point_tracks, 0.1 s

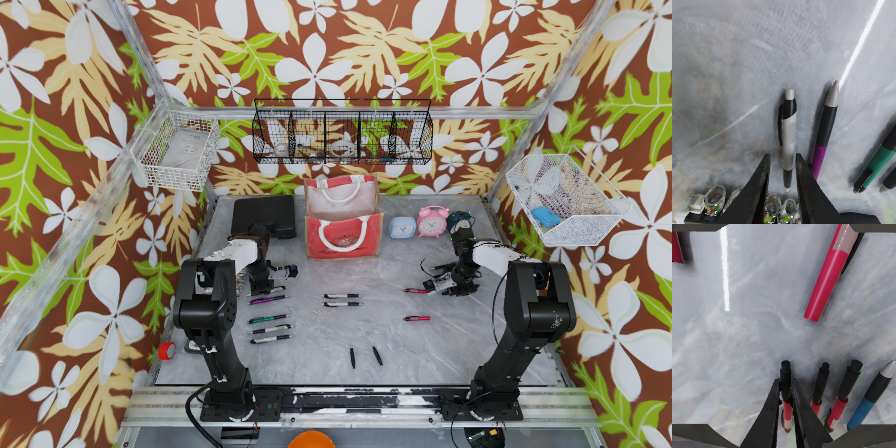R 376 218 955, 1 63 77, -21 -76 62, 13. L -230 211 960, 0 62 78, 22 76 -61, 23. Camera 901, 0 -62 -78
0: (463.3, 272.4, 0.862)
1: (453.5, 295.5, 0.945)
2: (448.9, 286.4, 0.965)
10: (258.5, 269.9, 0.866)
11: (266.4, 294.2, 0.947)
12: (265.5, 282.5, 0.973)

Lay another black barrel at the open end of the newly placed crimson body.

0: (463.8, 270.8, 0.858)
1: (454.9, 295.9, 0.937)
2: (448.4, 283.4, 0.965)
10: (259.2, 273.0, 0.875)
11: (266.9, 297.1, 0.955)
12: (266.0, 285.3, 0.981)
